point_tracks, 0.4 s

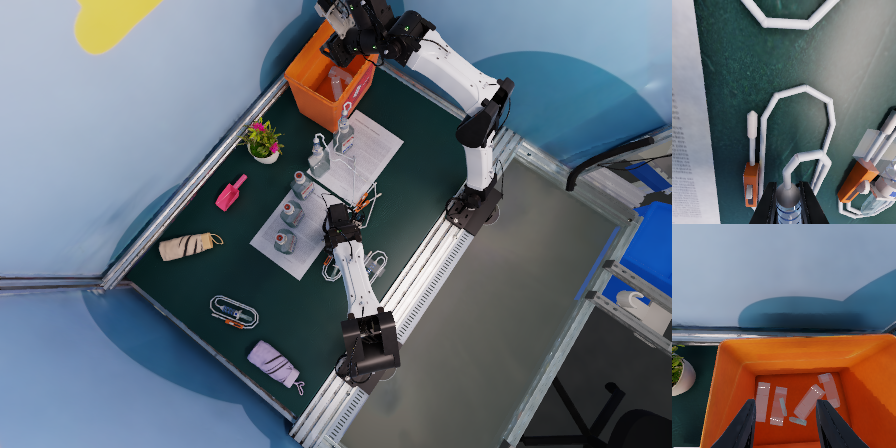R -18 -471 738, -64 -36 68, 60 -79 14, 40. L 23 90 898, 2 23 97, 91 40 -11, 17. Camera 941, 0 -18 -98
0: (361.0, 40.7, 0.657)
1: (322.1, 52.3, 0.734)
2: (335.8, 36.3, 0.742)
10: (343.5, 246.4, 0.781)
11: (348.5, 254.5, 0.896)
12: (337.9, 249.7, 0.900)

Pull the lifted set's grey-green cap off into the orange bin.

0: (361.0, 40.7, 0.657)
1: (322.2, 52.3, 0.734)
2: (335.8, 36.3, 0.742)
10: (334.7, 245.8, 0.724)
11: (346.1, 245.8, 0.840)
12: (339.6, 244.9, 0.844)
